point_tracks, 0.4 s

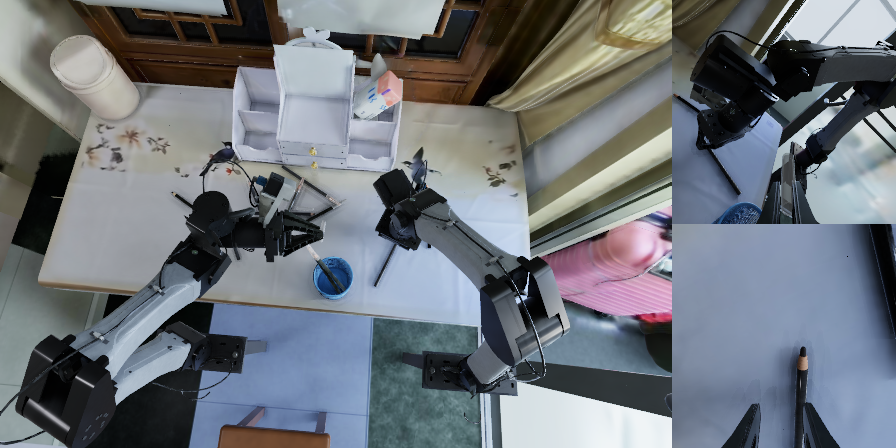R 146 26 887, 0 20 98, 88 46 -9, 30. L -35 18 669, 100 2 7, 5 50 -87, 10. Camera 885, 0 -30 -95
0: (404.5, 224.8, 0.770)
1: (386.4, 229.8, 0.890)
2: (404.8, 239.2, 0.885)
10: (250.8, 232.5, 0.660)
11: (316.9, 237.8, 0.656)
12: (316.7, 229.4, 0.682)

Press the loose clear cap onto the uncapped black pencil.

0: (404.6, 230.1, 0.785)
1: (388.1, 236.2, 0.905)
2: (406.3, 245.5, 0.898)
10: (250.8, 232.5, 0.660)
11: (316.9, 237.0, 0.659)
12: (316.7, 230.2, 0.680)
